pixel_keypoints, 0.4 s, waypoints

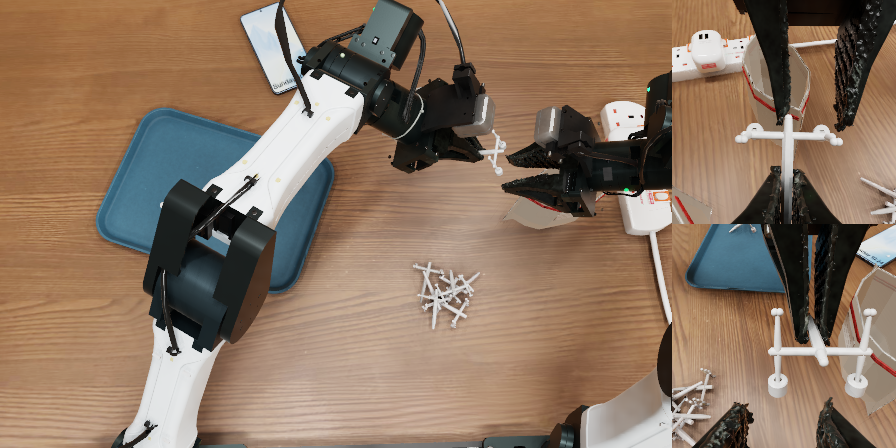R 222 -62 799, -82 0 58, 23 -91 33, 28. L 168 -90 804, 82 36 44, -22 91 -34, 4. Camera 900, 0 -32 -95

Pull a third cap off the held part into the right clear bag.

R766418505662447505668402503 L559329500633403501636382499
